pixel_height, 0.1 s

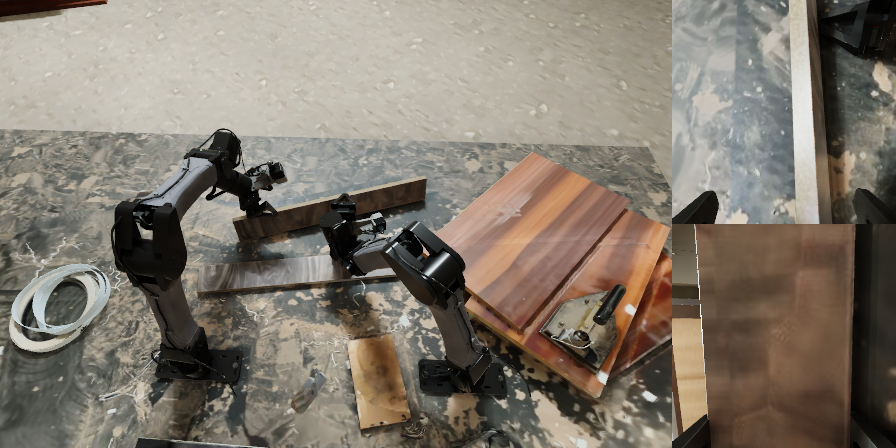R 29 852 556, 10 32 94, 8 94 -33, 79. L -180 788 541, 58 80 15, 24 1 -97, 86. Camera 897, 0 86 51, 100 0 0

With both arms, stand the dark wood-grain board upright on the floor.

R345207043502499501477 L275202106470499488494
